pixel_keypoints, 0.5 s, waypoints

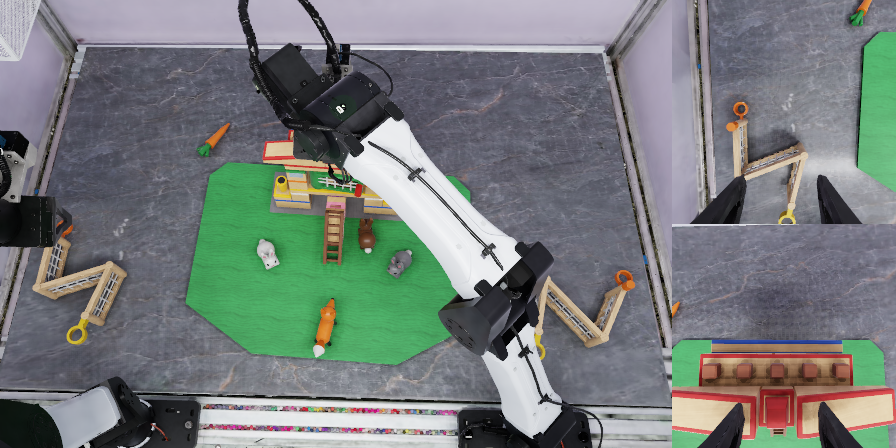R 3 -126 741, 7 -15 99, 100 7 -6, 52. L -416 -6 733, 7 -2 100, 100 2 -7, 52. Camera 863, -2 -38 -93

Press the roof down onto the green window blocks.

R495367497476368498529372498 L149498497233496499182495496
